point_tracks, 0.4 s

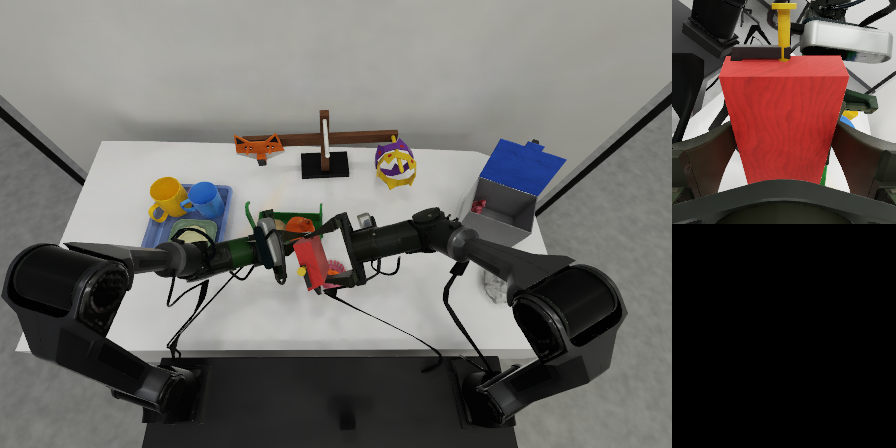R -34 66 656, -92 26 29, -29 -95 -8, 87. L -64 28 701, 88 -21 43, -19 -98 -8, 3. Camera 859, 2 -46 -89
0: (376.3, 242.7, 0.622)
1: (326.8, 282.0, 0.661)
2: (311.0, 231.9, 0.652)
10: (250.6, 250.7, 0.650)
11: (305.0, 231.7, 0.700)
12: (307.2, 242.0, 0.702)

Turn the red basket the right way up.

0: (375.9, 242.8, 0.620)
1: (326.9, 284.6, 0.660)
2: (309.7, 228.3, 0.650)
10: (250.5, 250.8, 0.650)
11: (304.9, 232.3, 0.701)
12: (306.8, 241.4, 0.703)
